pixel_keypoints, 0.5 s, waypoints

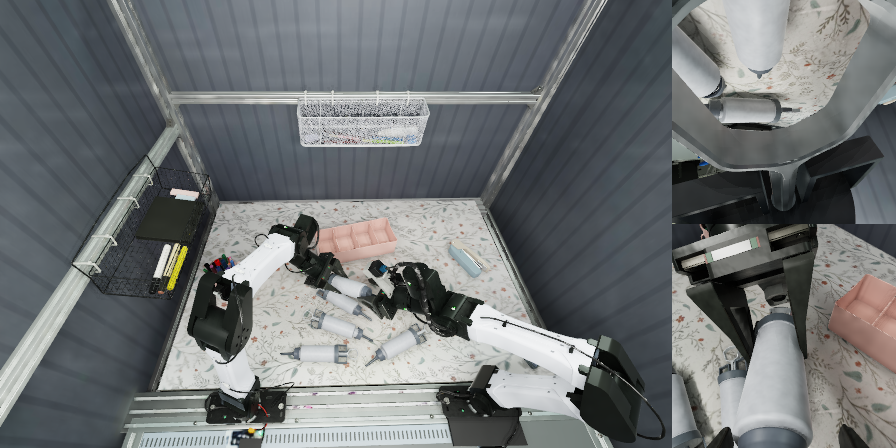R 85 178 780, -73 -2 69, 53 -65 54, 62. L 13 171 827, 73 57 39, 44 -81 38, 43. Camera 900, 0 -64 -77

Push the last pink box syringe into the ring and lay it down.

R590618449538626450553585460 L476553525509575528503596533
